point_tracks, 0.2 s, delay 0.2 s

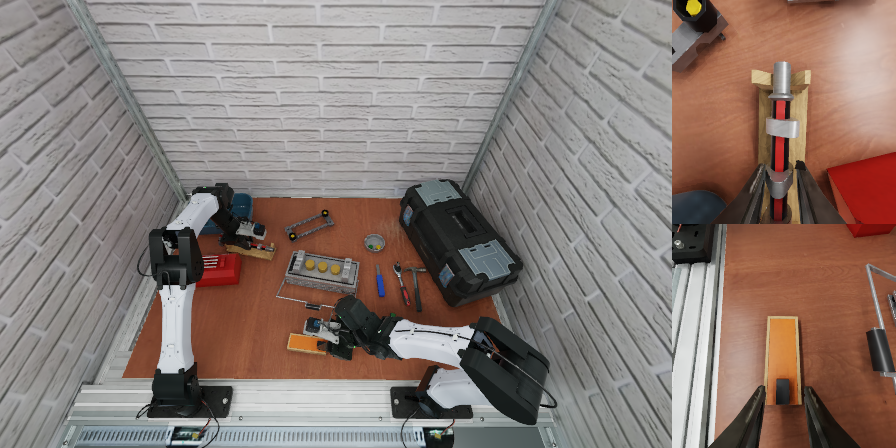R -38 323 809, -68 36 63, 14 -79 60, 37. L -308 70 1033, 35 61 71, -23 79 -57, 24. Camera 886, 1 -64 -77
0: (353.7, 335.6, 0.732)
1: (320.7, 351.6, 0.791)
2: (324.1, 330.3, 0.826)
10: (228.1, 222.9, 0.948)
11: (246.3, 249.0, 1.021)
12: (251.2, 238.7, 1.046)

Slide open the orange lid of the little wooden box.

0: (353.7, 335.6, 0.732)
1: (320.7, 351.5, 0.792)
2: (324.0, 330.5, 0.825)
10: (227.6, 221.8, 0.942)
11: (244.5, 250.6, 1.010)
12: (252.0, 235.1, 1.047)
